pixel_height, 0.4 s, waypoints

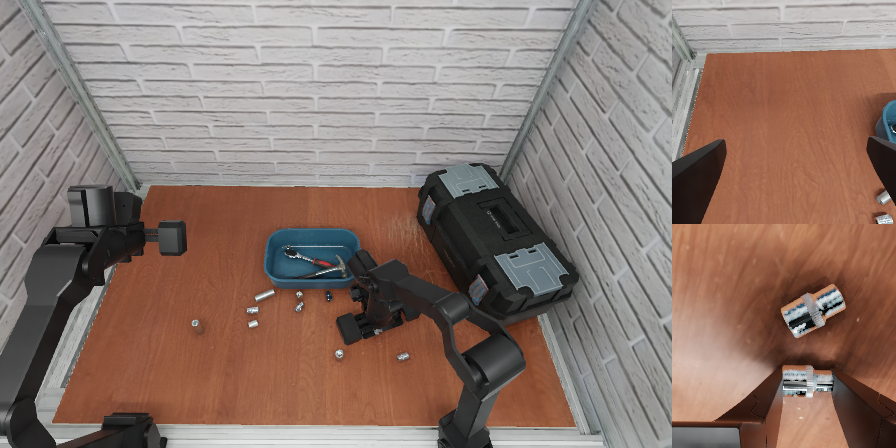R 105 868 373, 0 100 0, 93 0 37, 24. L -360 602 467, 1 64 77, 100 1 -1, 86. Camera 883, 1 78 63, 100 -1 0

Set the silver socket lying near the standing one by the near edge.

R380342035499475500476 L151230281500500500500
